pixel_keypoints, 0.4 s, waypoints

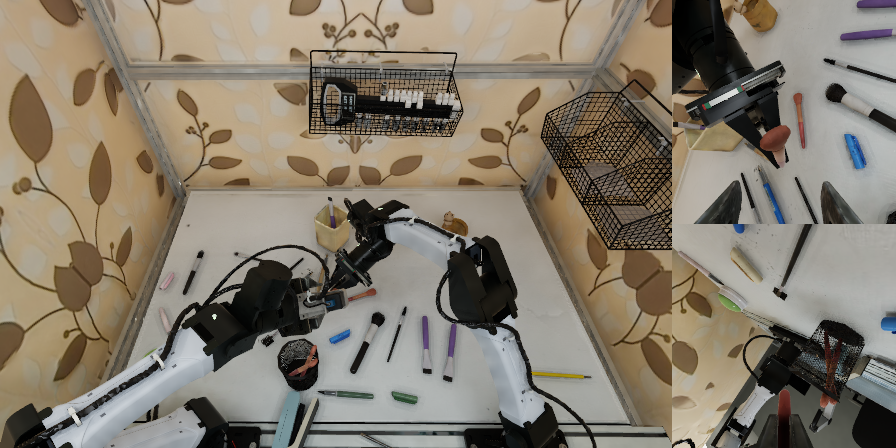R -16 152 835, -72 69 7, 70 71 8, 8. L -34 152 744, 59 -3 81, 21 97 -11, 51. Camera 857, -1 -66 -75

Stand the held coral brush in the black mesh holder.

R530545499490593499496603498 L449624510494629507485574506
